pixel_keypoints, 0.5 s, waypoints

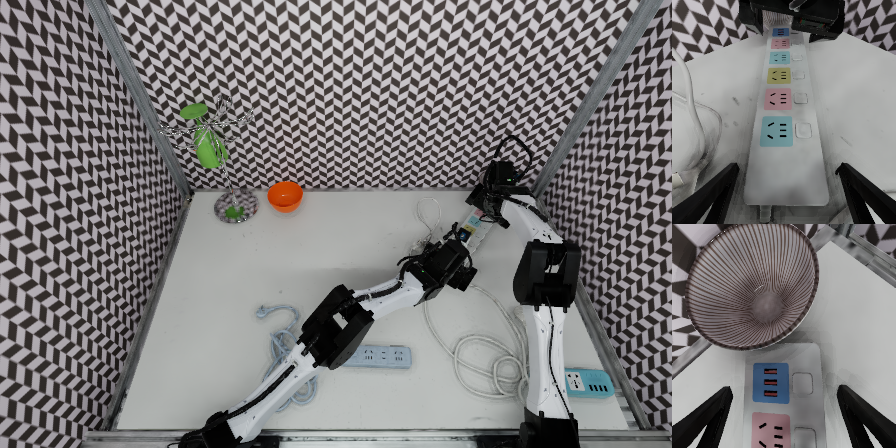R 471 -48 1110, 27 8 96, 76 60 -26, 94. L 320 100 997, 52 -16 84, 78 49 -39, 94. Camera 883, -1 -62 -79

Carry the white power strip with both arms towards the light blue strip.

R656470517634461514666492516 L604573519634572518597540517
